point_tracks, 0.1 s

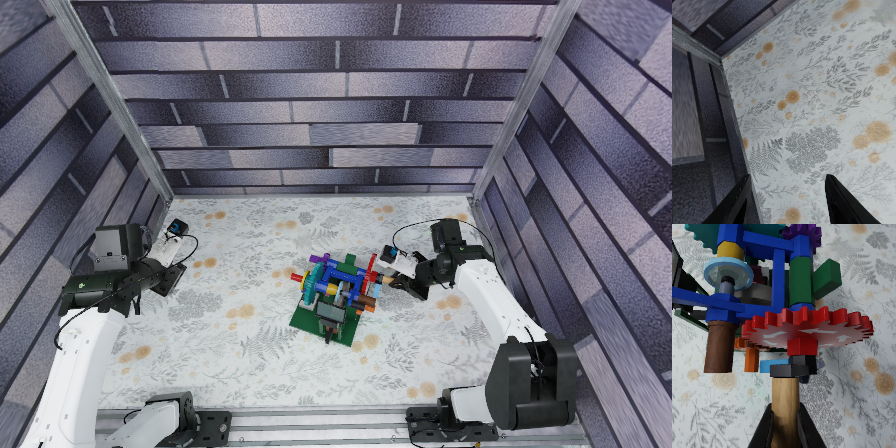R 150 146 827, -59 31 75, 32 -76 56, 17. L -379 92 737, -8 -5 100, 85 51 10, 56. Camera 903, 0 -63 -78
0: (433.3, 272.2, 0.737)
1: (393.5, 287.9, 0.816)
2: (396.6, 275.3, 0.837)
10: (142.1, 275.2, 0.618)
11: (184.1, 272.6, 0.741)
12: (153.9, 256.0, 0.734)

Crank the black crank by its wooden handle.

0: (428.3, 280.3, 0.751)
1: (390.7, 294.6, 0.832)
2: (392.1, 287.9, 0.844)
10: (142.0, 275.1, 0.618)
11: (184.0, 272.6, 0.741)
12: (154.0, 256.0, 0.734)
